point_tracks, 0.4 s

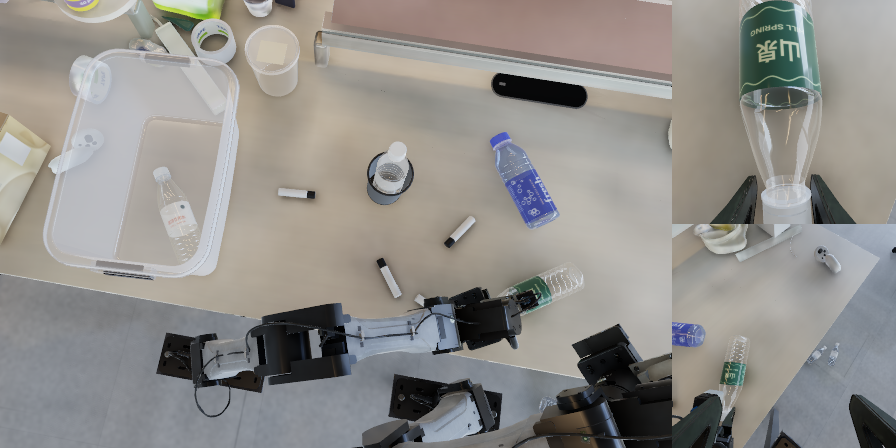R 409 197 710, 62 -11 77, 47 84 -26, 92. L 300 173 1015, 57 1 82, 34 91 -24, 39. Camera 1064, 0 -24 -97
0: (617.5, 401.1, 0.617)
1: (610.4, 331.4, 0.725)
2: (661.7, 406.5, 0.696)
10: (467.8, 321.6, 0.916)
11: (495.9, 327.1, 1.008)
12: (483.5, 298.2, 1.022)

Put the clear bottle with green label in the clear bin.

0: (617.5, 401.0, 0.617)
1: (610.2, 331.3, 0.725)
2: (661.6, 406.3, 0.696)
10: (467.5, 316.8, 0.859)
11: (495.3, 319.4, 0.953)
12: (486.1, 299.2, 0.964)
